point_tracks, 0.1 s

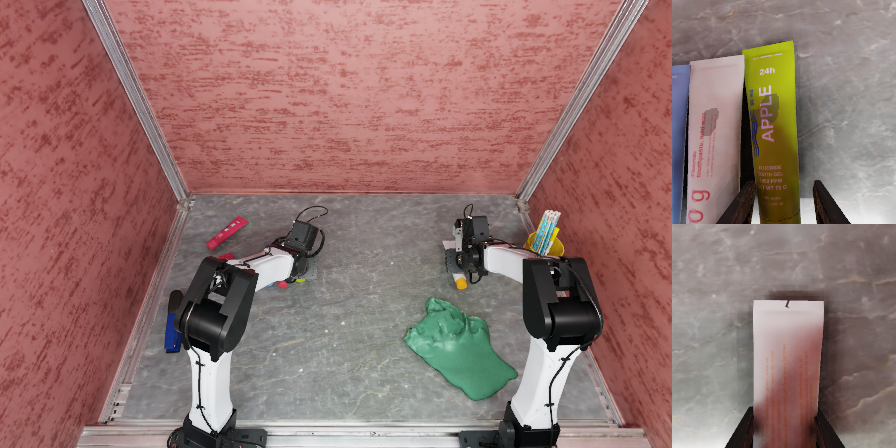R 350 112 1045, 1 18 98, 100 -2 -1, 34. L -98 126 1022, 1 18 98, 100 4 -2, 39. Camera 898, 1 -64 -77
0: (470.6, 259.1, 0.927)
1: (446.4, 262.5, 1.045)
2: (465.1, 262.2, 1.045)
10: (296.5, 265.2, 0.904)
11: (311.9, 268.4, 1.021)
12: (291.3, 267.4, 1.023)

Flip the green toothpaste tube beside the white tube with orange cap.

0: (470.0, 259.3, 0.931)
1: (451.0, 263.1, 1.048)
2: (457.7, 262.9, 1.049)
10: (295.1, 267.2, 0.912)
11: (310.7, 270.2, 1.029)
12: (290.5, 269.4, 1.031)
